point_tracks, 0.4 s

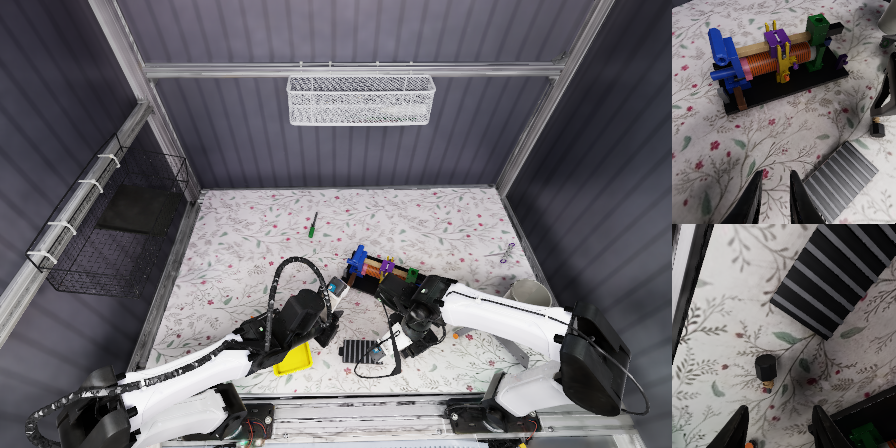R 173 287 797, -2 61 79, -51 -69 52, 49. L 0 211 781, 55 -5 83, 71 55 -44, 21. Camera 872, 0 -63 -78
0: (416.7, 322.3, 0.702)
1: (415.0, 352.9, 0.779)
2: (397.8, 328.4, 0.815)
10: (304.5, 327.0, 0.681)
11: (342.0, 317.0, 0.772)
12: (329.9, 305.7, 0.790)

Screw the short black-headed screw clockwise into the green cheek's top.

0: (417.1, 329.0, 0.700)
1: (417.3, 359.5, 0.776)
2: (398.7, 335.6, 0.812)
10: (304.5, 327.0, 0.681)
11: (342.0, 316.9, 0.772)
12: (329.9, 305.6, 0.790)
